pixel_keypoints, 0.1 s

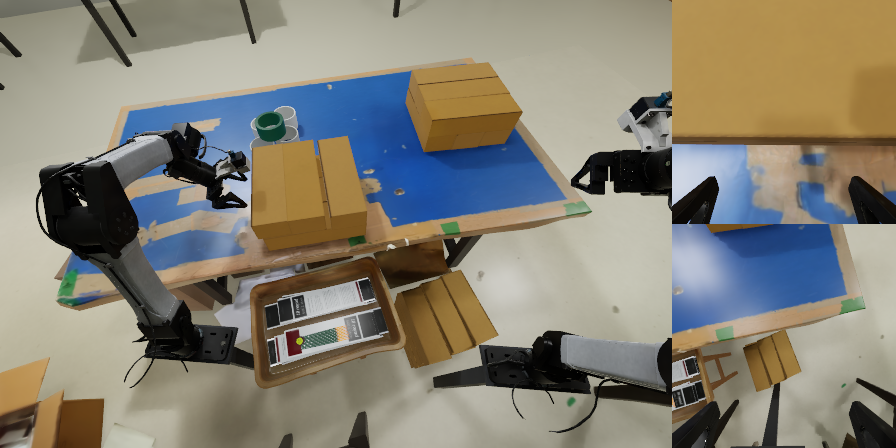R 487 -76 499, 9 4 100, 100 3 -9, 94. L -269 -94 798, 64 30 71, 16 85 -51, 94. Camera 720, -5 -53 -85

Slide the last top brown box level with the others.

R844413500733437500804438499 L369425500409476491411427500
